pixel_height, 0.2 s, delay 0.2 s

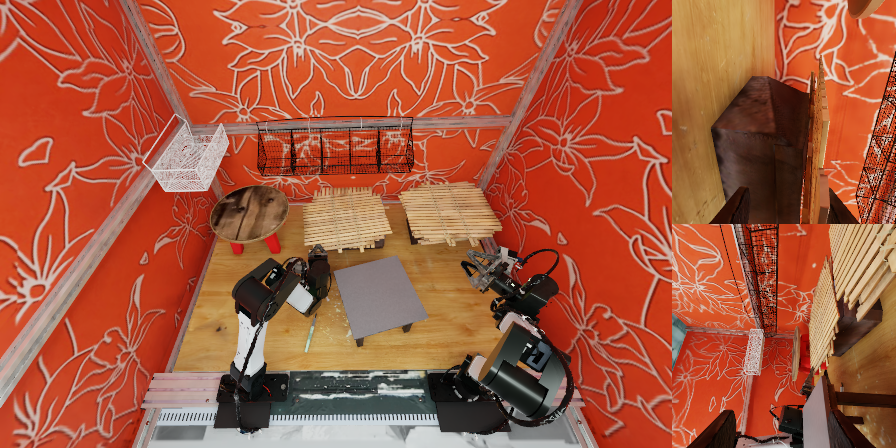R 365 679 444, -63 -2 77, 5 100 6, 59. L -89 821 583, -6 18 98, -2 -98 18, 45. Camera 909, -2 75 66, 100 3 0

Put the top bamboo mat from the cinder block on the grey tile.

R467262231492487506499 L319261083508500505483
